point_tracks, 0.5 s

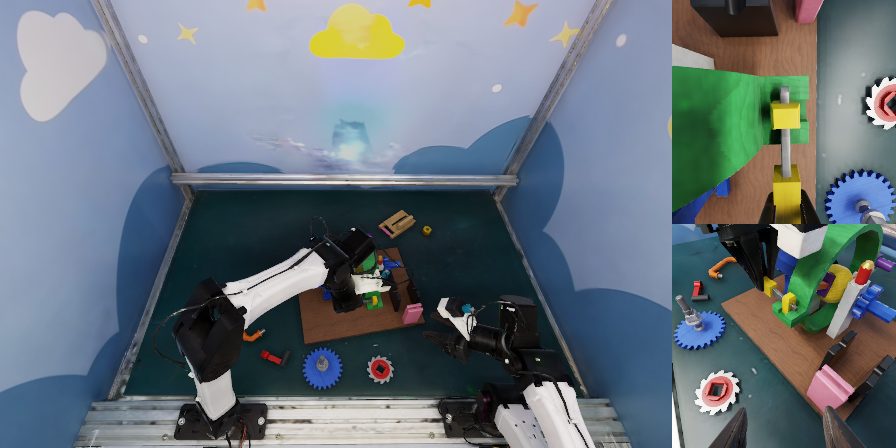R 223 236 756, -77 -6 63, 50 -67 55, 49. L 41 198 821, 27 57 77, 18 76 -62, 14. Camera 879, 2 -64 -77
0: (487.5, 340.5, 0.680)
1: (427.2, 338.5, 0.737)
2: (437.3, 313.7, 0.775)
10: (340.2, 281.8, 0.728)
11: (353.8, 308.8, 0.810)
12: (351.0, 296.6, 0.831)

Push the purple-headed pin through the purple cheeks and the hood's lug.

0: (487.5, 340.5, 0.680)
1: (427.1, 338.6, 0.737)
2: (437.4, 313.5, 0.775)
10: (346.7, 279.6, 0.726)
11: (360.7, 303.6, 0.813)
12: (359.0, 296.2, 0.825)
